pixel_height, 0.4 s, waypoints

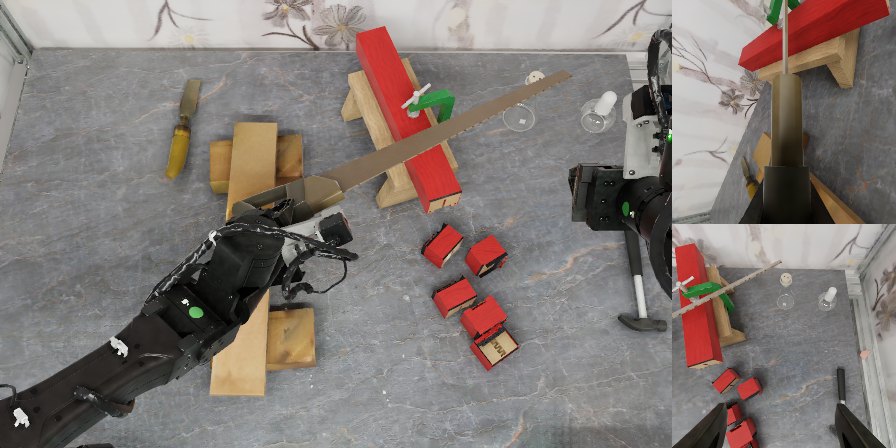R 309 656 342, -1 72 69, 100 0 1, 75. L -67 777 351, 31 50 81, 40 71 -59, 24. Camera 958, -1 92 40, 100 1 0

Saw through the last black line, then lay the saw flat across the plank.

R623182319507500500501 L293204174522496506476
